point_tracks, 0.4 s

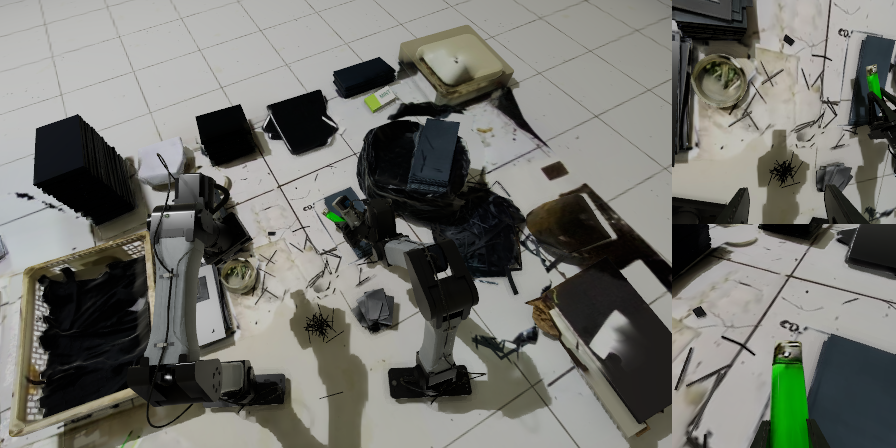R 13 -6 1050, -64 -24 73, 64 -69 34, 22. L -221 47 804, 18 21 96, 80 -60 -2, 50. Camera 987, -2 -50 -87
0: (369.3, 232.1, 0.963)
1: (336.0, 226.8, 1.043)
2: (345.0, 217.1, 1.057)
10: (211.6, 235.4, 0.688)
11: (251.3, 235.4, 0.803)
12: (226.9, 253.8, 0.805)

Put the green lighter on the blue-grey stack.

0: (381.2, 233.7, 1.006)
1: (353.0, 221.6, 1.093)
2: (360.8, 216.2, 1.102)
10: (196.2, 233.7, 0.663)
11: (236.8, 231.9, 0.780)
12: (207.4, 243.0, 0.783)
